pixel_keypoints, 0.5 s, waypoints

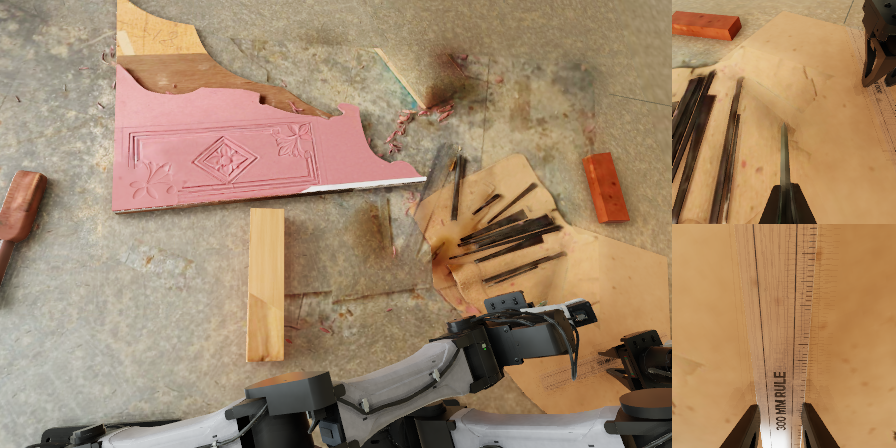R 520 260 717, -14 28 95, 25 94 -24, 31. L 344 159 670, 69 -7 72, 30 93 -20, 7. Camera 712, 14 -28 -95

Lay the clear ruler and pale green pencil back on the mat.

R825711527761687522771722524 L659664543692649528687632527
